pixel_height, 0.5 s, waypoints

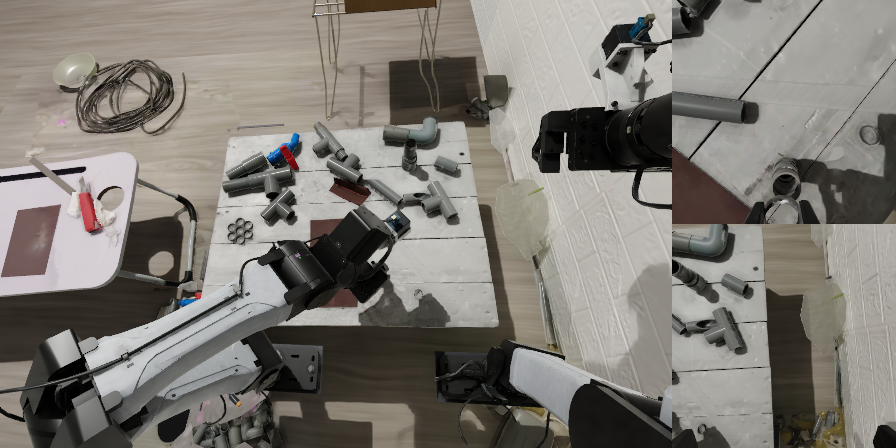R 267 395 260, 1 89 45, 100 1 -5, 95. L 4 610 183, 38 87 31, 62 1 -78, 20. Camera 700, -10 91 40, 99 11 0

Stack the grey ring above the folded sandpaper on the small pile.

R578151306 L378265076499501500497
